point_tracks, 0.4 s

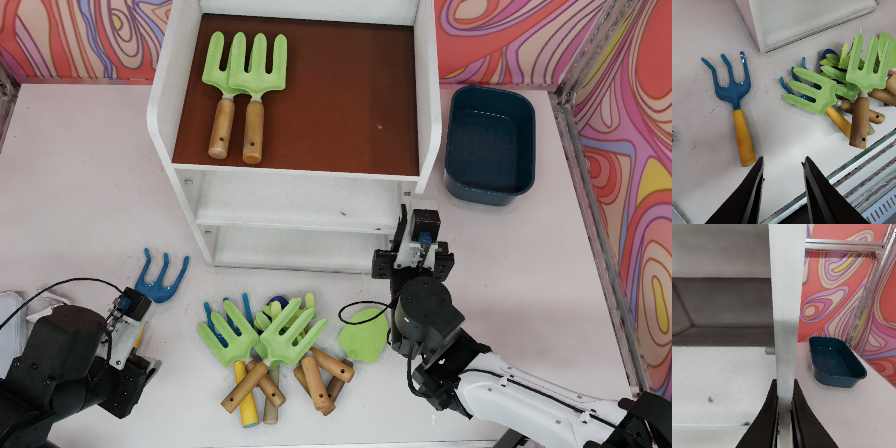R 103 -14 751, 3 -87 50, 100 6 3, 12. L -270 190 742, 26 1 97, 87 42 -24, 41. Camera 867, 5 -46 -89
0: (412.2, 293.1, 0.691)
1: (397.7, 213.1, 0.750)
2: (420.3, 214.3, 0.751)
10: (79.0, 385.3, 0.626)
11: (159.0, 371.6, 0.735)
12: (124.6, 350.4, 0.750)

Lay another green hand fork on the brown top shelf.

0: (412.2, 293.1, 0.691)
1: (399.2, 213.1, 0.750)
2: (418.8, 214.2, 0.751)
10: (120.0, 404.3, 0.606)
11: (198.7, 386.4, 0.712)
12: (163.8, 360.9, 0.728)
